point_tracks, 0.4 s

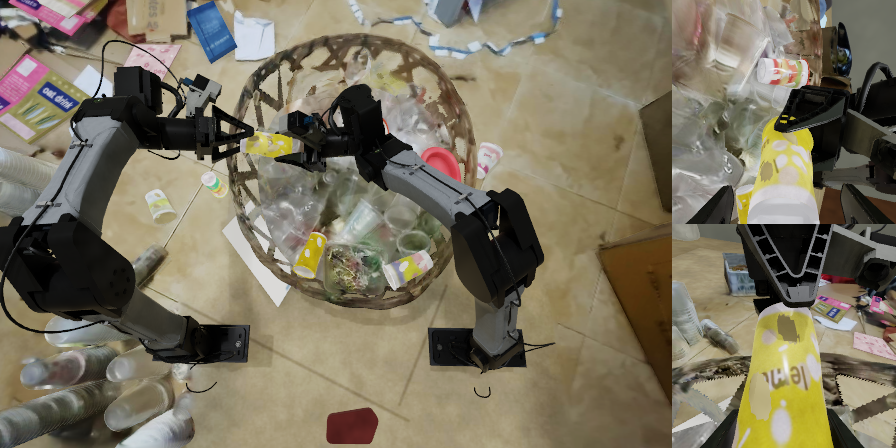R -113 -157 650, -97 2 23, 1 -99 12, 50. L -178 -167 623, 92 -5 40, 39 -14 -91, 70. Camera 964, -1 -25 -97
0: (338.0, 142.2, 0.623)
1: (280.2, 163.4, 0.646)
2: (281.2, 130.3, 0.655)
10: (176.5, 134.5, 0.575)
11: (248.3, 128.9, 0.582)
12: (242.2, 146.6, 0.664)

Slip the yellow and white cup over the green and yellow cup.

0: (337.1, 140.9, 0.619)
1: (278.8, 161.5, 0.642)
2: (279.8, 129.1, 0.650)
10: (185.2, 138.1, 0.579)
11: (255.4, 134.6, 0.596)
12: (250.2, 149.0, 0.658)
